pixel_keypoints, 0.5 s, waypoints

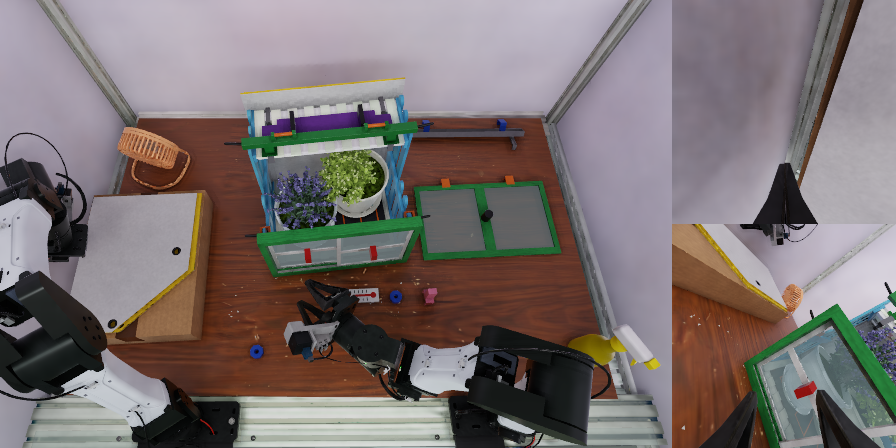R -55 136 767, -73 -54 42, 33 -82 -48, 51. L -555 66 807, -42 45 79, 89 5 45, 0. Camera 875, -1 -42 -91

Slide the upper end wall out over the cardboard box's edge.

R489644522433626505431591477 L218511500
